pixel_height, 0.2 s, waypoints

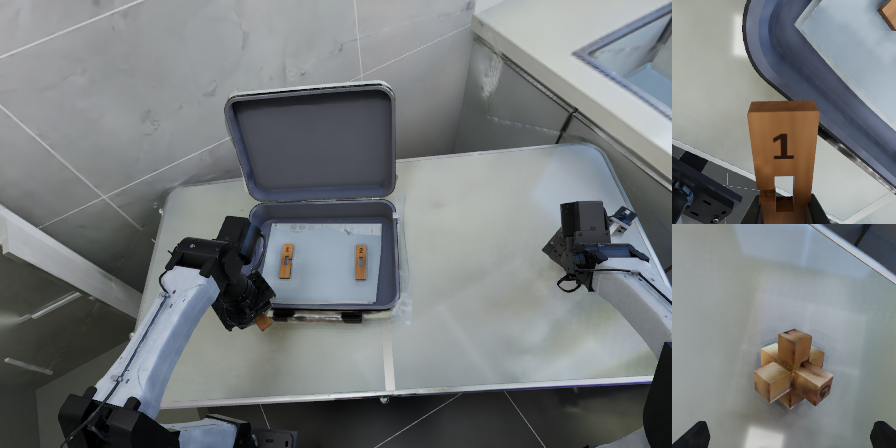R 401 794 345, 45 81 37, 65 -1 -76, 93. L -262 728 239, 0 100 -3, 78 2 62, 24. Camera 874, -12 85 51, 99 14 0

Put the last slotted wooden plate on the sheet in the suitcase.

R586260080500500500501 L269292151500556498487
